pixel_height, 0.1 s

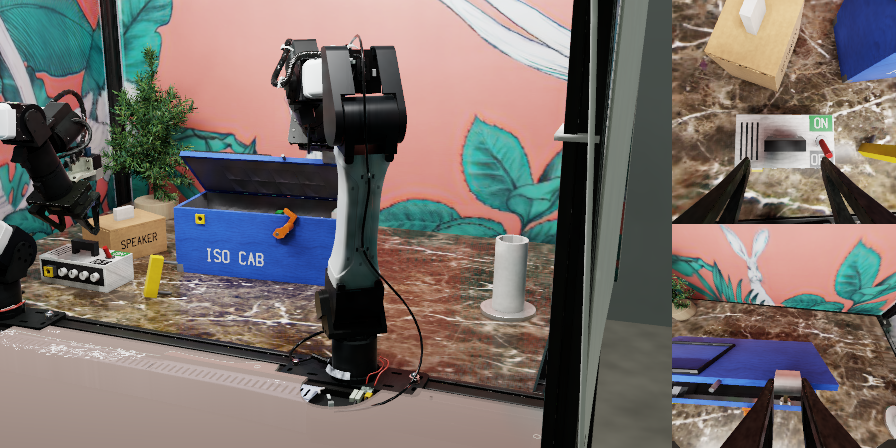R -12 263 1429, 20 54 82, 97 -1 -23, 25. L -468 410 1415, 19 88 44, 92 -1 -39, 74. Camera 518, 0 27 96, 100 0 0

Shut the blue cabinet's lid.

R324180202493501502496 L078227108500500500501
